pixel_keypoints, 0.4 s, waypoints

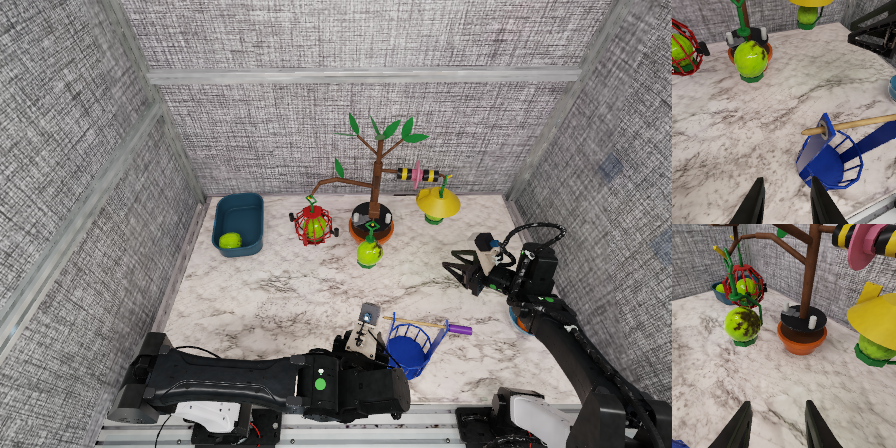R 287 88 801, -70 -31 64, 67 -59 45, 40. L 68 224 659, 33 -27 90, 93 24 -27, 32. Camera 887, -1 -64 -77

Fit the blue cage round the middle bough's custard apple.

R665583500608566498622541502 L546751486559686502536679489
